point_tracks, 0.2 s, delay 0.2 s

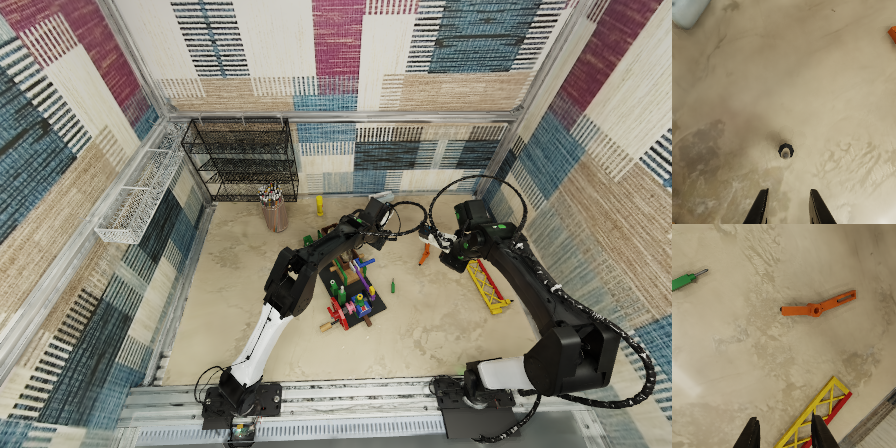R 322 94 825, -4 28 96, 54 -80 26, 32. L 145 44 988, 37 13 92, 78 50 -38, 25. Camera 889, 0 -63 -78
0: (466.6, 248.0, 0.710)
1: (442.7, 263.6, 0.818)
2: (450.6, 248.9, 0.832)
10: (368.4, 233.1, 0.877)
11: (382.9, 240.0, 0.979)
12: (372.1, 233.4, 0.996)

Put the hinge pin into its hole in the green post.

0: (466.6, 248.0, 0.710)
1: (442.7, 263.7, 0.818)
2: (450.6, 248.9, 0.832)
10: (368.5, 233.0, 0.880)
11: (382.8, 239.5, 0.982)
12: (372.2, 233.0, 0.999)
